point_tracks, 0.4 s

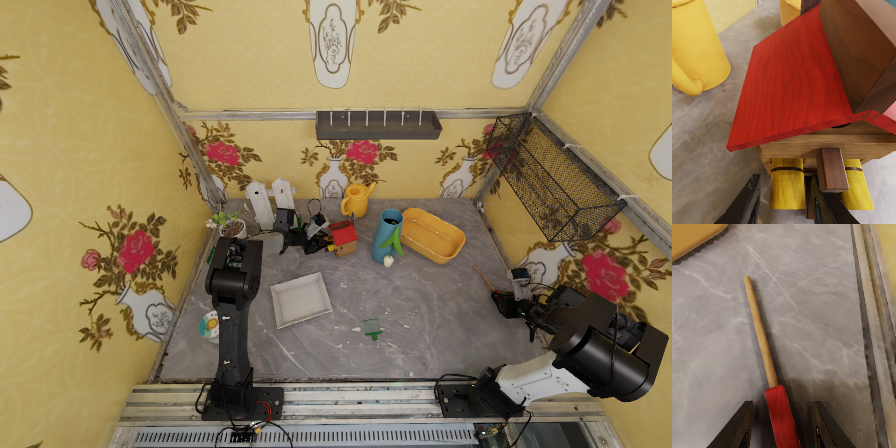R 545 237 821, -6 -9 99, 100 -5 5, 40. L -36 58 929, 83 7 55, 34 72 -60, 35. Camera 802, -1 -64 -77
0: (531.9, 312.1, 0.701)
1: (492.6, 296.5, 0.819)
2: (510.1, 295.3, 0.822)
10: (296.8, 238.2, 0.863)
11: (328.6, 245.2, 0.913)
12: (324.0, 234.0, 0.946)

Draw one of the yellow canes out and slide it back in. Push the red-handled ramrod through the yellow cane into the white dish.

0: (532.0, 312.1, 0.701)
1: (498.5, 296.1, 0.820)
2: (504.4, 295.7, 0.821)
10: (296.8, 238.2, 0.863)
11: (327.1, 241.6, 0.923)
12: (325.4, 237.5, 0.935)
